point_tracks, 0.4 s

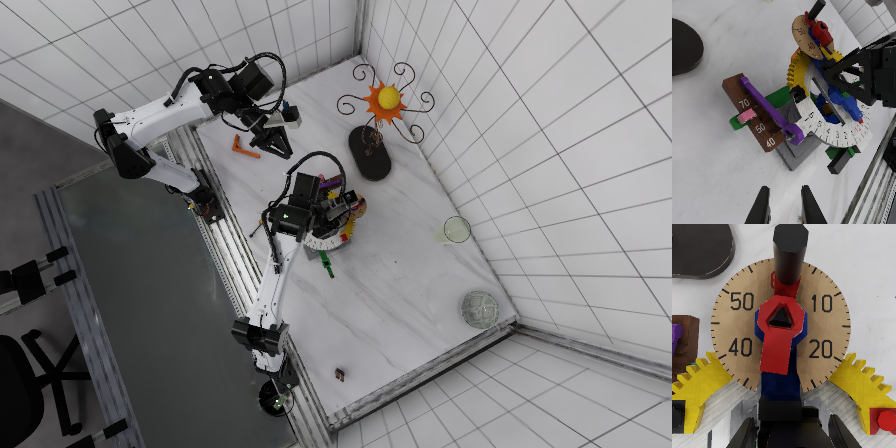R -6 -21 807, 47 -2 88, 41 89 -19, 45. L -137 -199 783, 61 61 51, -23 75 -62, 19. Camera 976, 0 -17 -98
0: (311.2, 216.8, 0.701)
1: (329.4, 206.9, 0.814)
2: (338.6, 226.9, 0.801)
10: (254.1, 118.5, 0.722)
11: (284.3, 157.1, 0.771)
12: (289.2, 148.7, 0.795)

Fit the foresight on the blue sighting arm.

0: (311.1, 216.0, 0.701)
1: (330.1, 207.4, 0.813)
2: (338.3, 225.1, 0.801)
10: (254.1, 118.5, 0.722)
11: (284.4, 157.1, 0.771)
12: (289.2, 148.7, 0.795)
